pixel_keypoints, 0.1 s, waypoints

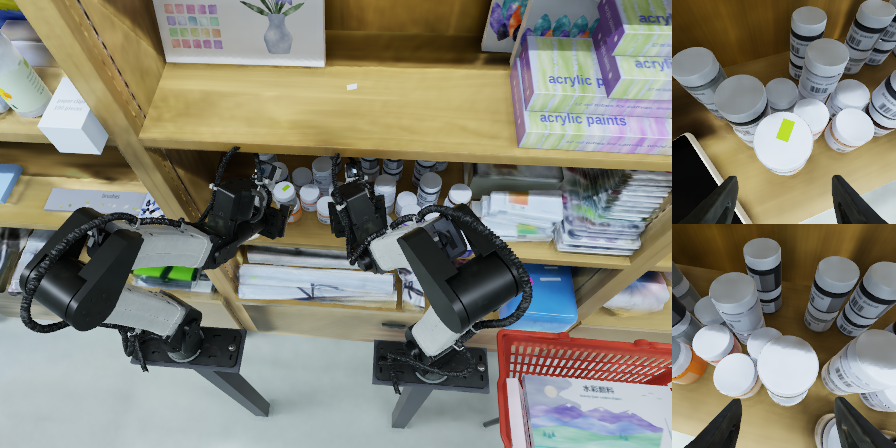R 39 -42 994, -8 -39 92, 99 -14 3, 67. L -129 -43 1002, 36 -34 87, 91 35 -24, 67. Camera 946, -4 -50 -87

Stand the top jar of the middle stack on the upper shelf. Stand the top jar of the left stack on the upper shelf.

R522491529497462525533455525 L420485528464467526432450524
